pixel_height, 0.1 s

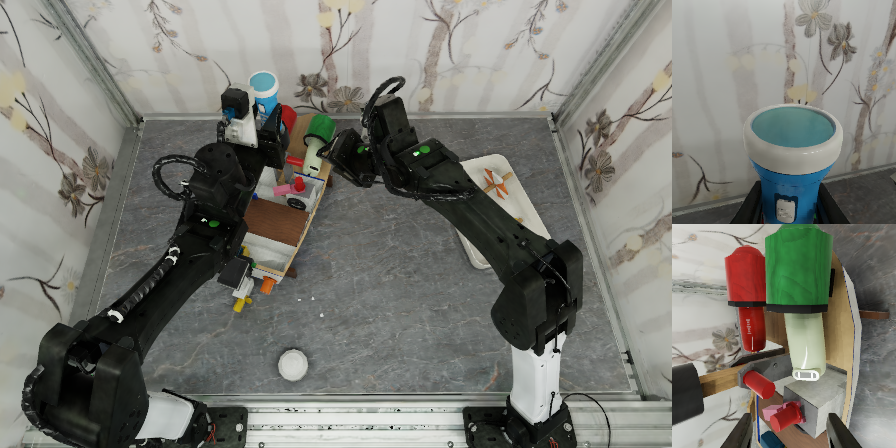R -12 655 467, -64 63 44, 64 76 -15, 47. L -118 524 479, 27 -5 96, 96 2 -27, 37. Camera 858, 0 89 45, 100 0 0

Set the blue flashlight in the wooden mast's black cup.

R330161204500500500501 L268116317496500501463
